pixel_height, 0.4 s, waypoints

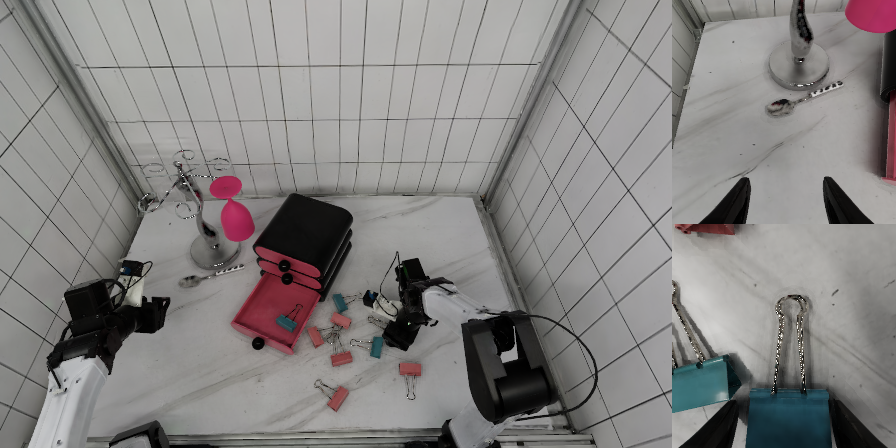R 149 887 394, -20 97 10, 50 2 87, 67. L -412 745 403, 6 65 75, 100 0 -7, 54. Camera 901, 0 76 65, 100 0 0

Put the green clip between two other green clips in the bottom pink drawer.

R396333007501502499460 L154302155500500499501
